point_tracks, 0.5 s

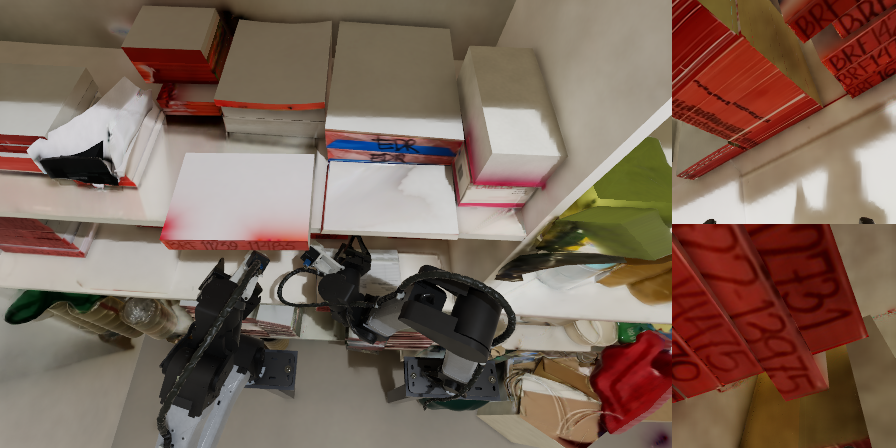R 35 44 858, 9 -80 60, 45 -51 -74, 58. L -208 95 728, -12 -54 84, 77 48 42, 61. Camera 887, 1 -48 -87
0: (347.0, 286.9, 0.786)
1: (342.8, 249.5, 0.886)
2: (358.4, 234.4, 0.829)
10: (226.4, 313.9, 0.628)
11: (252.0, 278.5, 0.745)
12: (216.7, 261.6, 0.711)

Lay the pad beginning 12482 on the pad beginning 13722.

0: (362.2, 290.4, 0.784)
1: (361.7, 252.5, 0.885)
2: (368.1, 235.9, 0.821)
10: (239.8, 282.2, 0.687)
11: (262.5, 249.5, 0.798)
12: (241.9, 226.5, 0.752)
